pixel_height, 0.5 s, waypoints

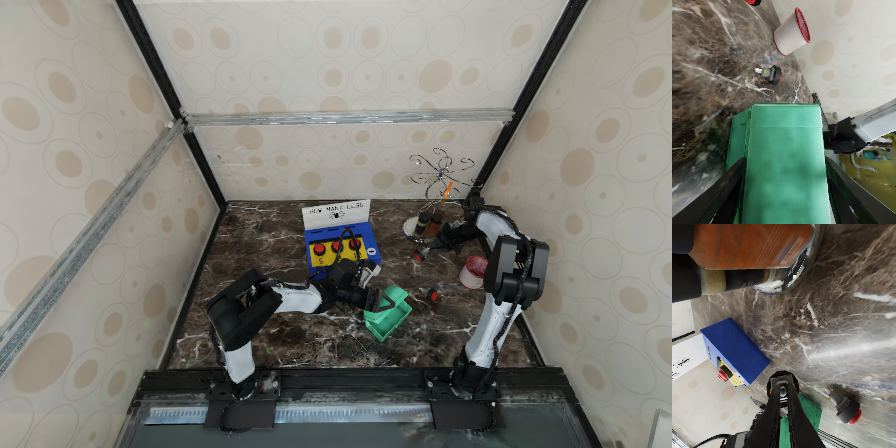R 337 773 552, -53 83 20, 63 54 -55, 7. L 140 776 342, 89 45 -2, 38 -79 -48, 76. Camera 883, -1 76 65, 100 1 0

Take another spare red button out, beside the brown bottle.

R436244069483501524493 L385305099523496525490
